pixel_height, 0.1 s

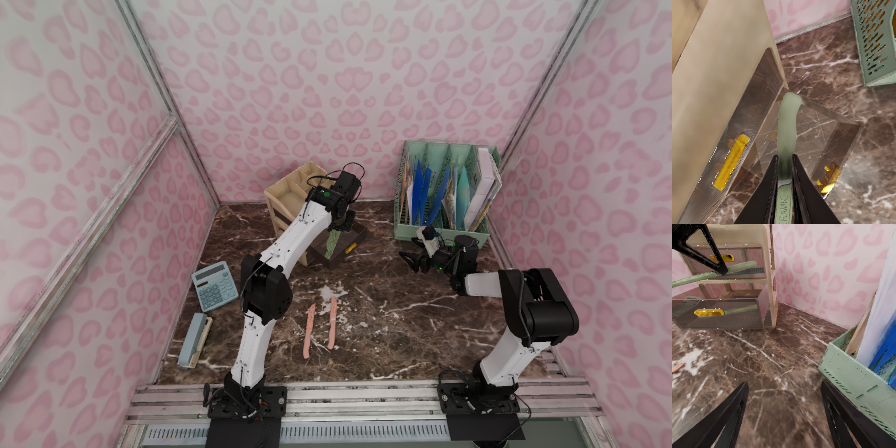R 234 766 536, -72 27 64, 67 2 74, 75. L -6 686 580, 2 87 50, 95 14 -27, 16. Camera 884, -1 77 64, 100 1 0

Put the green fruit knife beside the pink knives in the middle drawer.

R409247118500500500501 L337226175500499500498
